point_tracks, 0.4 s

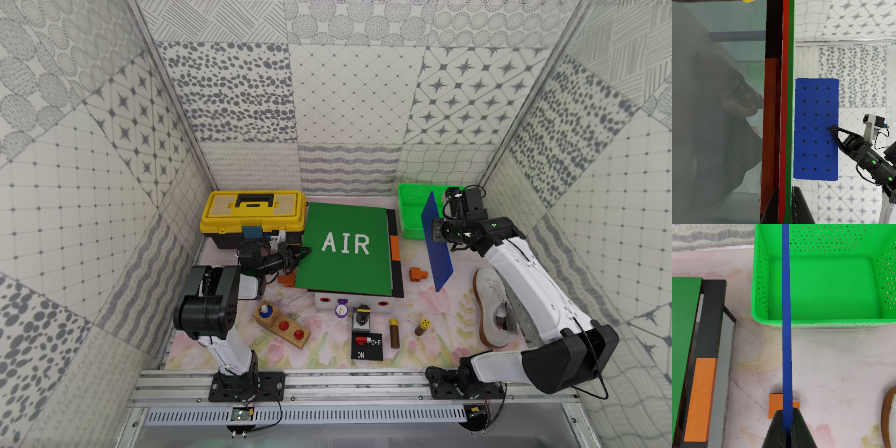R 309 15 803, 0 -2 100, 100 5 0, 5. L -93 89 877, 89 -28 35, 10 -63 -77, 6. Camera 886, 2 -63 -77
0: (458.5, 231.0, 0.683)
1: (436.1, 229.0, 0.803)
2: (444.6, 229.4, 0.803)
10: (271.0, 263.8, 0.835)
11: (307.3, 249.2, 0.867)
12: (307.1, 253.7, 0.887)

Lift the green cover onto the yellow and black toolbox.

0: (458.4, 231.0, 0.683)
1: (436.9, 229.0, 0.803)
2: (443.6, 229.4, 0.803)
10: (271.0, 264.4, 0.834)
11: (307.3, 250.3, 0.870)
12: (307.0, 253.7, 0.885)
